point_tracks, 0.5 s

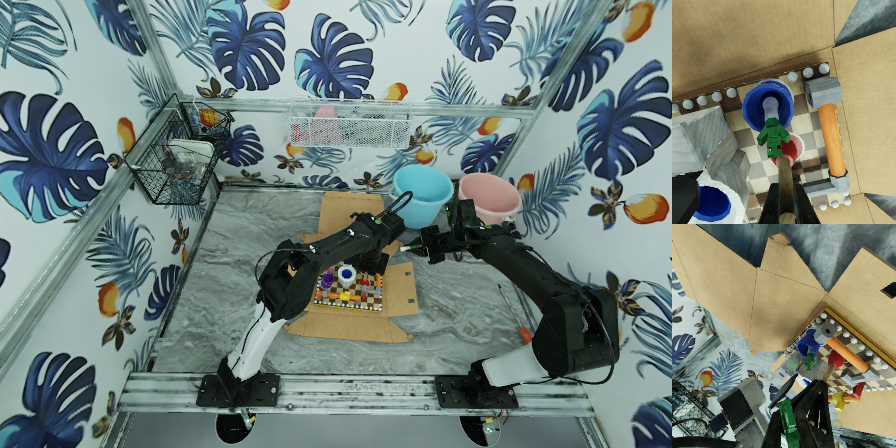R 220 70 835, -60 17 78, 19 98 -6, 10. L 97 145 873, 2 53 85, 94 29 -20, 10. Camera 854, 3 -64 -76
0: (446.6, 242.7, 0.742)
1: (408.8, 242.5, 0.836)
2: (411.0, 252.5, 0.834)
10: (370.3, 253.5, 0.771)
11: (371.7, 272.1, 0.870)
12: (362.5, 269.1, 0.876)

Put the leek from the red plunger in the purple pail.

0: (446.6, 242.7, 0.742)
1: (409.1, 243.6, 0.836)
2: (410.8, 251.3, 0.835)
10: (370.4, 253.7, 0.772)
11: (375.3, 273.3, 0.868)
12: (359.2, 268.0, 0.879)
